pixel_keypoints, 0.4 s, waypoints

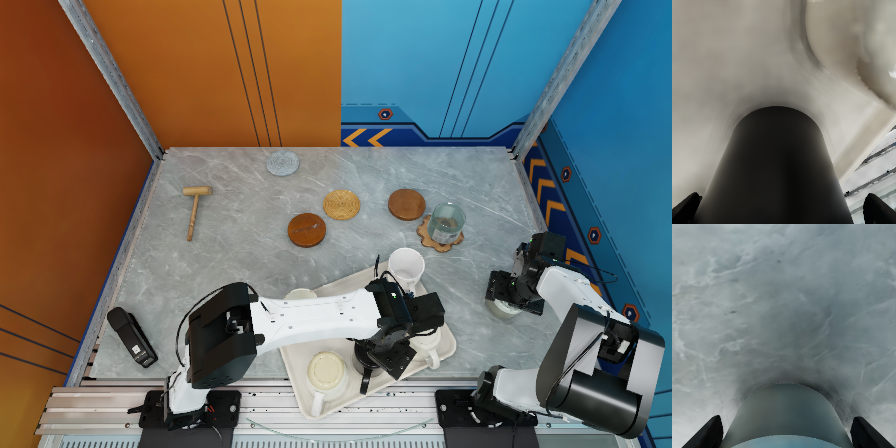R 407 174 863, 9 33 94, 94 28 -19, 72. L 83 264 753, 2 55 84, 76 53 -37, 92. Camera 847, 0 -55 -84

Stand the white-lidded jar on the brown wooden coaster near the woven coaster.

R692592483659601480681611489 L543663499559718498514661499
